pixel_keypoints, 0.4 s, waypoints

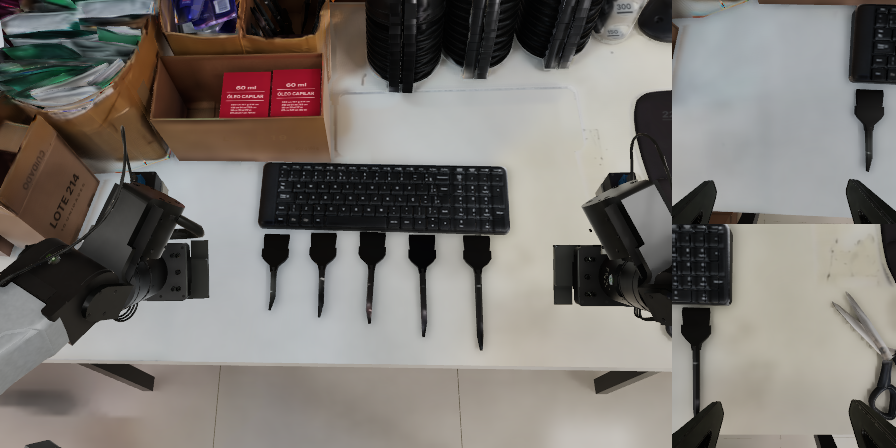R 322 57 770, 7 0 100, 100 -1 -7, 91. L -217 52 797, 3 -4 100, 100 -1 -3, 91. Camera 864, -6 -39 -92

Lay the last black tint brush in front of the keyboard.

R798582500711570500807569499 L290589501371570499282570503
